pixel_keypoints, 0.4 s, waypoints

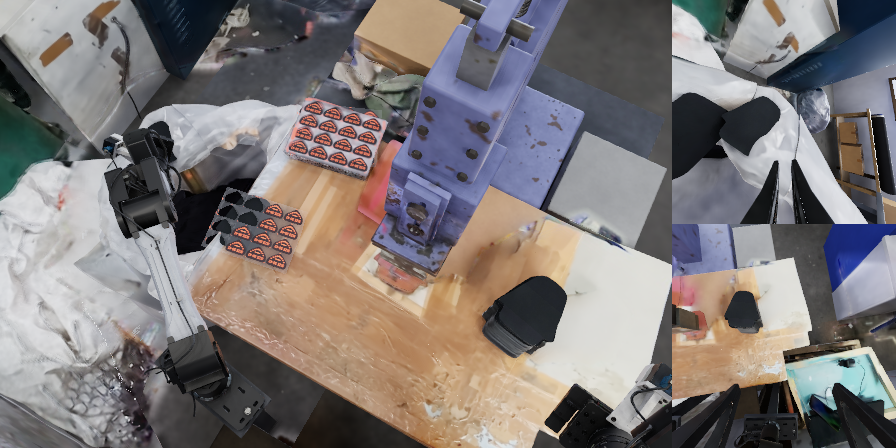R 350 260 826, 31 -3 95, 79 57 -24, 95. L -431 -198 1538, -17 -52 83, 34 -83 -45, 14. Camera 1176, 0 -37 -93

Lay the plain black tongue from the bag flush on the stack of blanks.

L323426511335385514315400506
